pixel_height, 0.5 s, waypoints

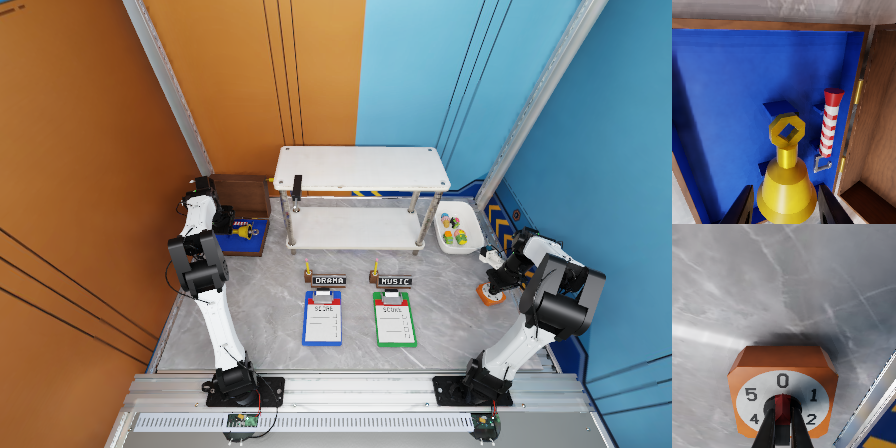R 531 818 430, 1 100 1, 97 -1 25, 11. L -380 780 651, 1 93 36, 4 -36 93, 43. Camera 863, 1 76 65, 100 -1 0

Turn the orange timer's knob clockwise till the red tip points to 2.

R495289044500527501499 L232228070501500500499
